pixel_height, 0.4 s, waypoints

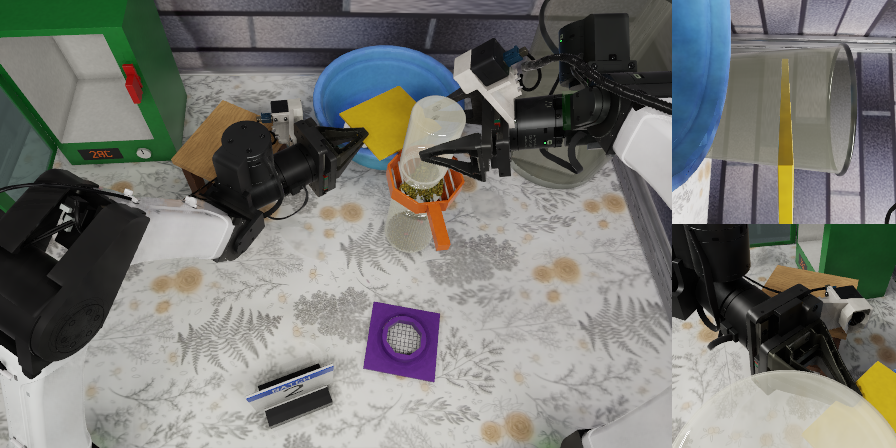R 125 448 380, -92 36 16, 17 -1 99, 63. L 42 534 446, 84 3 55, 2 -100 3, 4. Camera 709, 1 87 49, 100 -2 0

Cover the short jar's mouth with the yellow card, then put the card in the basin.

R434129269499500499477 L364111169495479534496
